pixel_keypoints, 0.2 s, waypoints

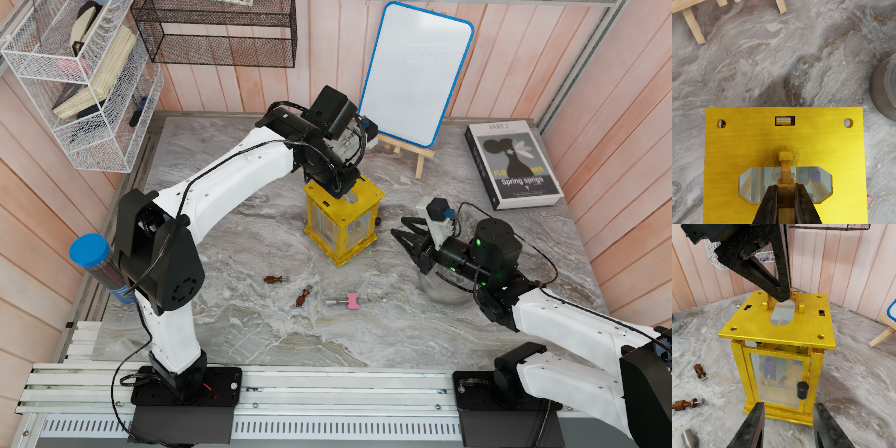R 127 6 782, -76 -43 49, 64 -64 43, 29. L 17 -83 803, 35 20 91, 66 63 -40, 11. Camera 839, 2 -54 -84

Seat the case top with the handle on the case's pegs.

R621548500557518498573491501 L486409504512444506505436501
